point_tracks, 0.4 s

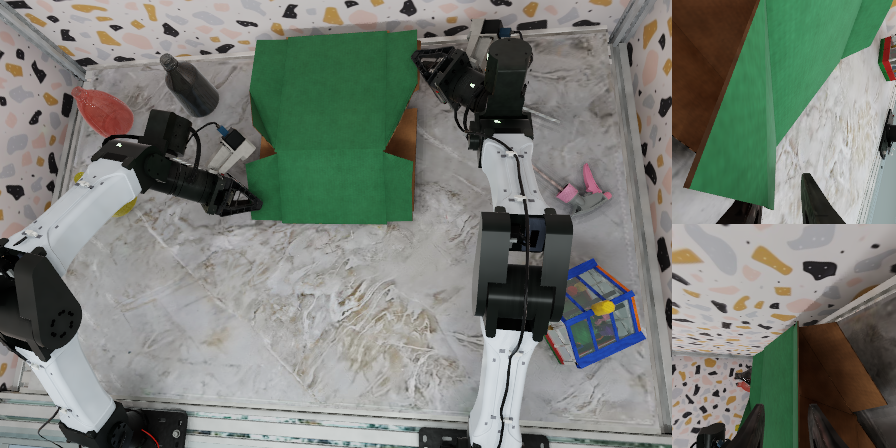R 150 -282 816, -62 -58 53, 50 23 84, 32. L -151 -41 861, 84 25 49, 41 32 -86, 26. Camera 844, -17 -27 -95
0: (475.5, 92.0, 0.753)
1: (416.6, 54.2, 0.794)
2: (426.9, 69.8, 0.838)
10: (189.0, 183.0, 0.802)
11: (256.9, 205.5, 0.841)
12: (250.5, 198.5, 0.881)

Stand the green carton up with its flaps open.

0: (470.0, 84.5, 0.767)
1: (409.8, 52.9, 0.812)
2: (420.3, 68.5, 0.855)
10: (191.7, 184.4, 0.808)
11: (259.1, 205.8, 0.849)
12: (252.1, 198.6, 0.889)
